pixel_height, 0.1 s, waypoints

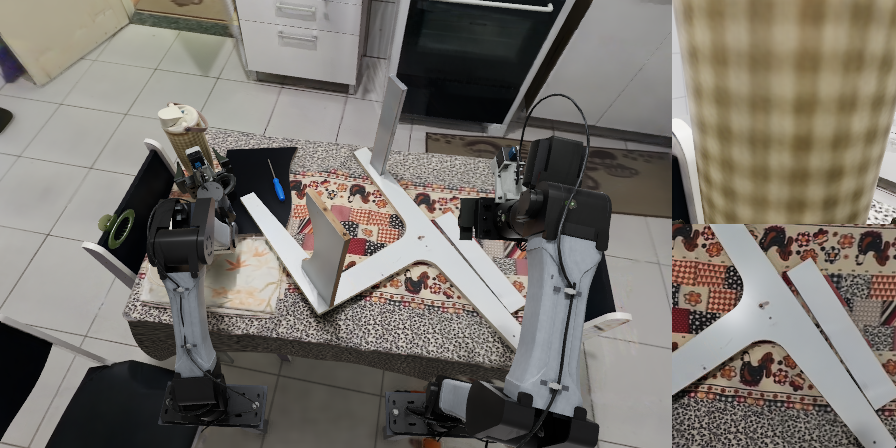R 282 582 358, 1 88 48, 100 0 -2, 92. L -334 776 654, -46 -11 88, 89 -5 46, 91. Camera 891, 2 86 51, 100 -2 0

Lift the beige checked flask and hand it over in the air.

R488222309500500500500 L199161091494502501501
